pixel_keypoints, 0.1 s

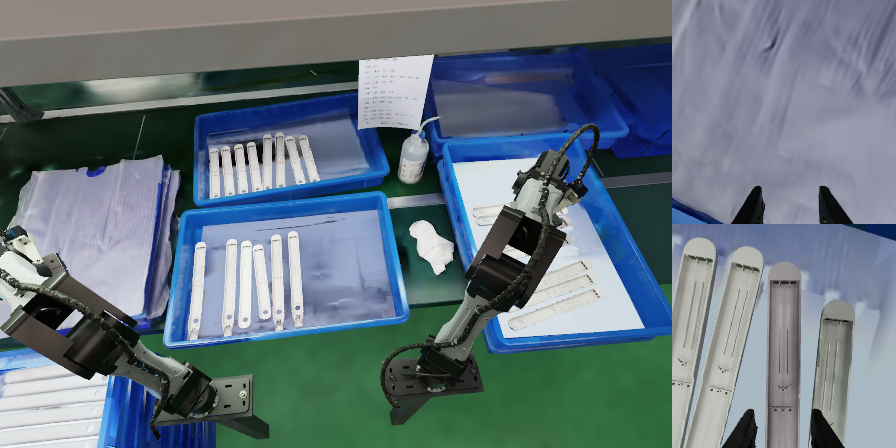R 489 2 947, 48 32 81, 36 78 -52, 36. L -617 119 861, -23 14 96, 84 -47 27, 36. Camera 939, -2 -55 -84

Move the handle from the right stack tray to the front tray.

R695478517691491517706521513 L194580500234572499211589501
